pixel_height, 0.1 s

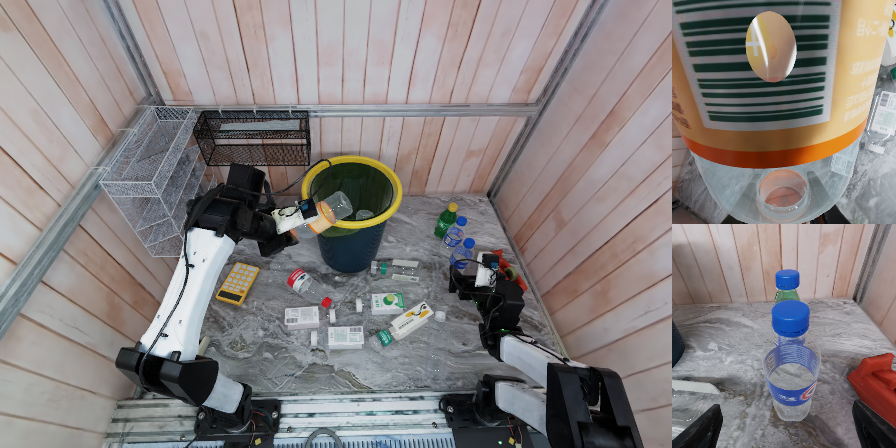R 382 764 459, -2 28 96, 100 2 1, 91. L -105 570 434, 45 80 41, 33 28 -90, 29. Camera 891, 0 77 63, 100 0 0

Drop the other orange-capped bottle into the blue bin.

R471273127489500500499 L312203370504476471493
